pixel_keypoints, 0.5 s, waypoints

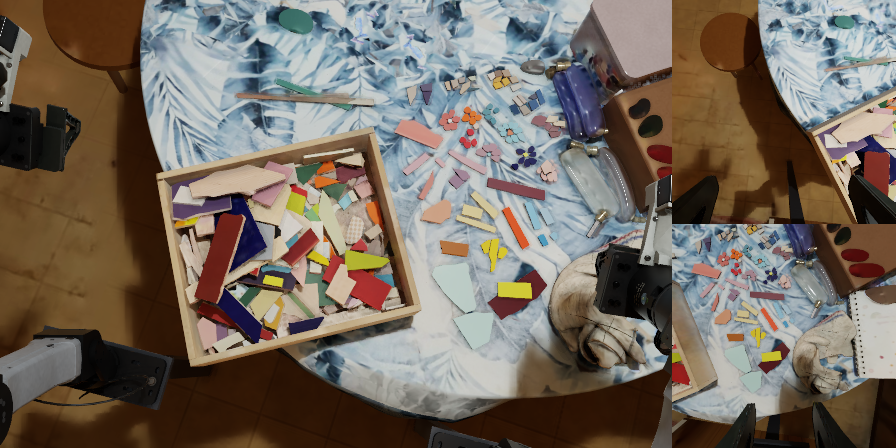R 323 47 691, 6 -22 97, 99 16 -3, 42. L -346 -120 702, 12 -29 95, 97 22 -5, 92. Camera 984, 0 -23 -97

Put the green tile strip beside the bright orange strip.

R632634595597600583628587582
